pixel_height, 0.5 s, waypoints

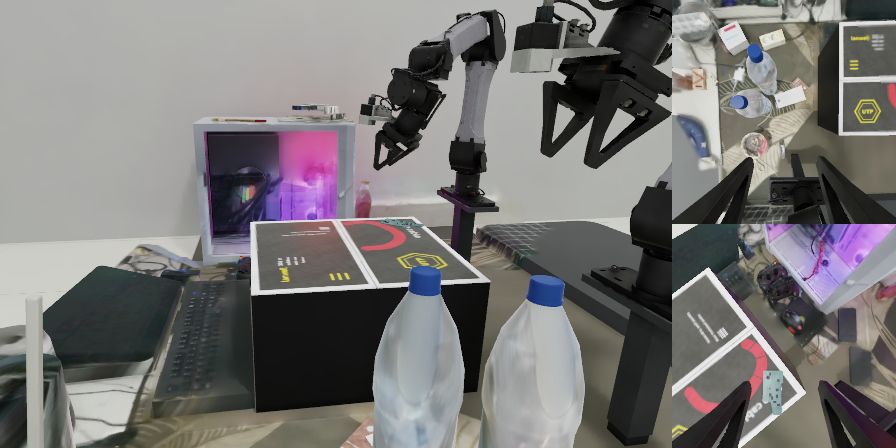R 114 163 1050, -45 86 25, 49 0 87, 71. L 253 59 491, -41 91 -6, -16 -1 99, 69. Camera 507, 0 29 96, 100 -1 0

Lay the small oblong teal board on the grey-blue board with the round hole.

R394182303505502505499 L571148448500501500501
